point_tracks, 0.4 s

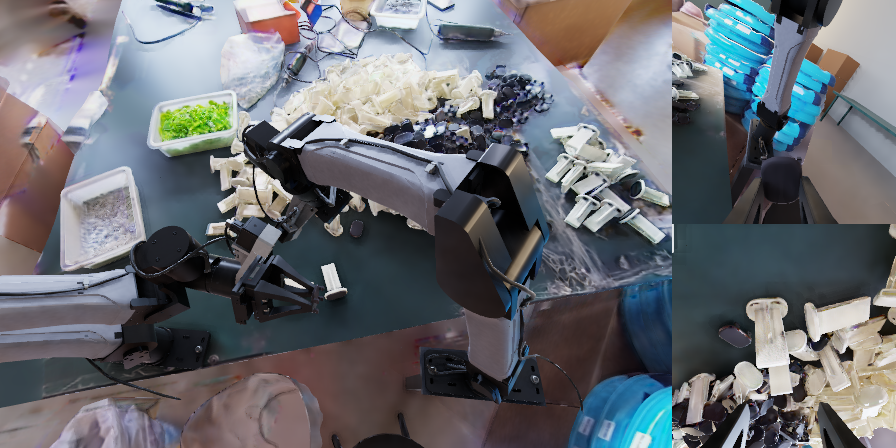R -13 -49 612, 22 10 97, -70 -67 23, 52. L -41 105 429, 97 19 -17, -25 55 -80, 27. Camera 628, -5 -49 -87
0: (312.4, 186.7, 0.496)
1: (342.4, 211.6, 0.603)
2: (317.8, 188.6, 0.620)
10: (231.3, 278.6, 0.449)
11: (301.7, 309.9, 0.410)
12: (312.3, 285.7, 0.448)

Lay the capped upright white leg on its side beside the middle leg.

0: (312.4, 191.8, 0.504)
1: (344.3, 215.7, 0.609)
2: (319.9, 193.6, 0.629)
10: (231.3, 278.6, 0.448)
11: (302.4, 308.4, 0.412)
12: (311.8, 286.7, 0.445)
